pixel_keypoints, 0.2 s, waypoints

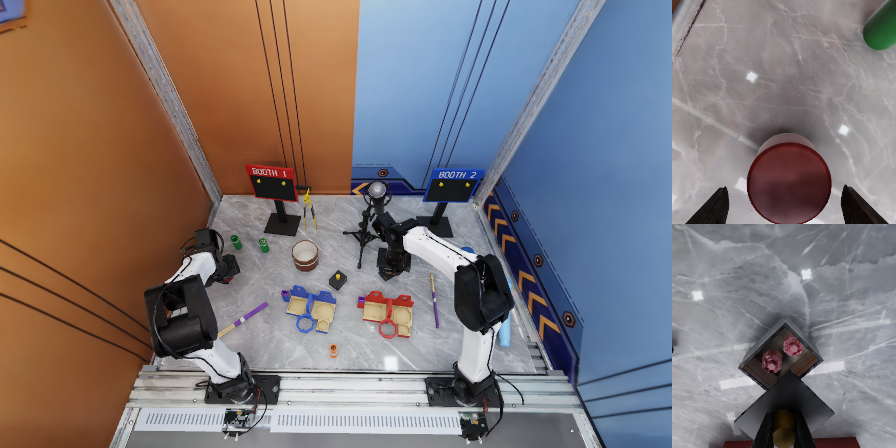R 182 156 927, 3 54 84, 98 15 -13, 13. L -387 171 950, -18 32 93, 87 -38 30, 72. Camera 892, -1 -63 -78

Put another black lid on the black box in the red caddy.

R559545502550568501557569503 L380565500400566498377582502
